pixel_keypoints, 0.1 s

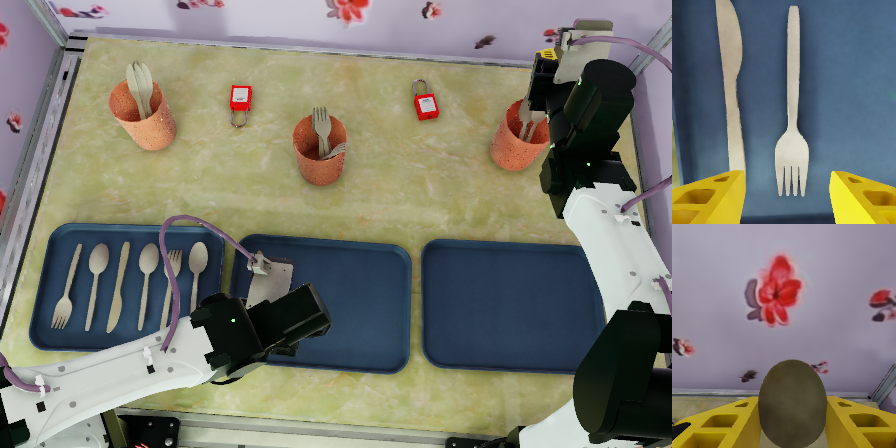R 329 -241 752, 17 -80 57, 98 8 -18, 31. L -99 145 803, 4 1 100, 99 13 -4, 43. Camera 879, 1 -34 -94

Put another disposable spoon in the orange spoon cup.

R726356549713265530727266539 L422663500456645500417636500
